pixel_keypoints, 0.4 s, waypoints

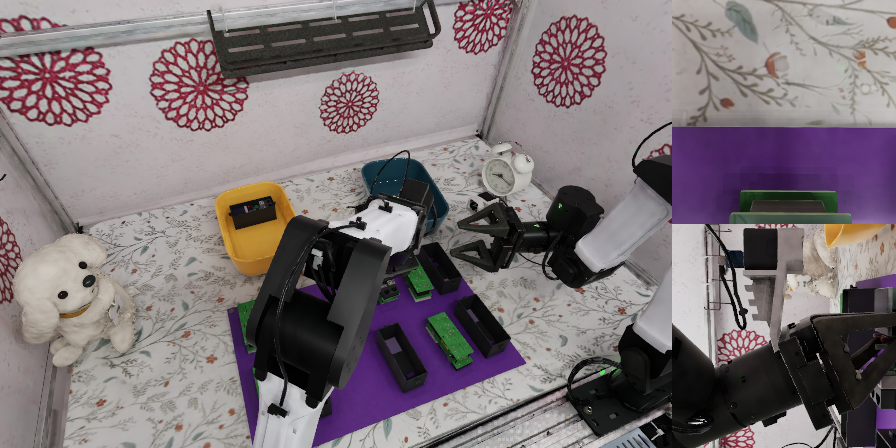R 226 28 702, -100 3 -2, 1 73 69, 68. L 81 95 764, -9 40 91, 94 -26 21, 35. Camera 651, 0 -72 -69

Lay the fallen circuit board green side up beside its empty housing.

R687520490628487487614547506 L537495371559495382550505405
